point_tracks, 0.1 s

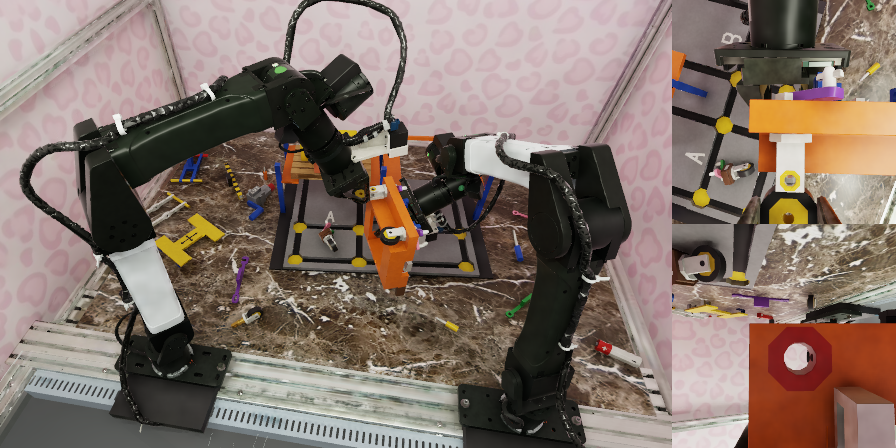R 82 4 797, -85 46 24, 22 74 -64, 31. L 42 -57 707, 47 50 73, 23 73 -65, 31. Camera 746, 0 -67 -74
0: (434.8, 196.4, 0.768)
1: (374.6, 216.5, 0.814)
2: (382.1, 236.0, 0.781)
10: (326.7, 146.4, 0.620)
11: (364.5, 201.4, 0.691)
12: (356.6, 181.2, 0.724)

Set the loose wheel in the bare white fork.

0: (433.9, 196.7, 0.767)
1: (376.0, 222.9, 0.802)
2: (379.0, 230.6, 0.789)
10: (326.6, 145.4, 0.618)
11: (362.7, 194.2, 0.698)
12: (359.7, 186.3, 0.711)
